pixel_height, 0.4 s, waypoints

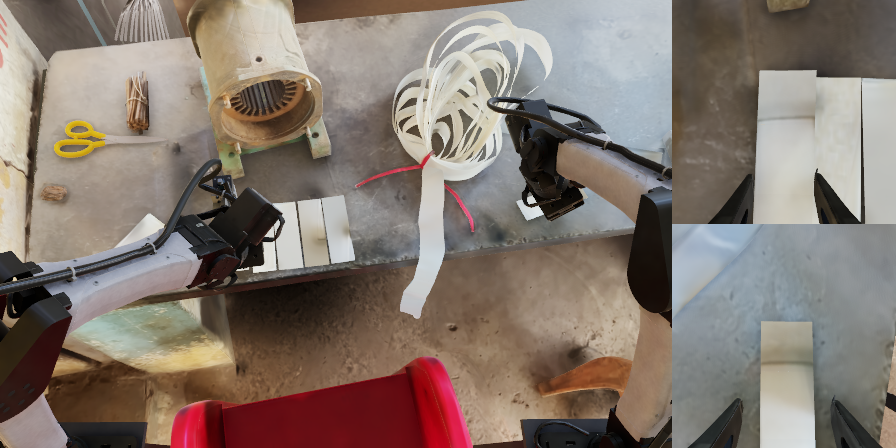R 403 842 441, 49 85 18, 34 0 -94, 59. L -169 834 338, -8 88 46, 99 1 14, 42. Camera 866, 0 91 41, 100 0 0

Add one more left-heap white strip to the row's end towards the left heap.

R552197012499500501501 L236246026499498500494
